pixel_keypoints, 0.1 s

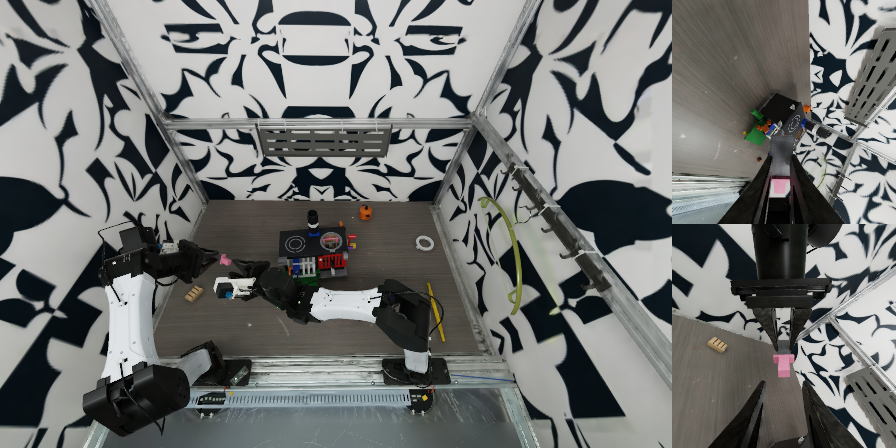R -283 123 694, -85 -36 38, 31 -93 -18, 37. L -358 94 722, 44 -5 90, 30 -93 -20, 21. Camera 891, 1 -63 -77

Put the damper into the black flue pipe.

R430590512398574514401550516 L336560500379543503378553497
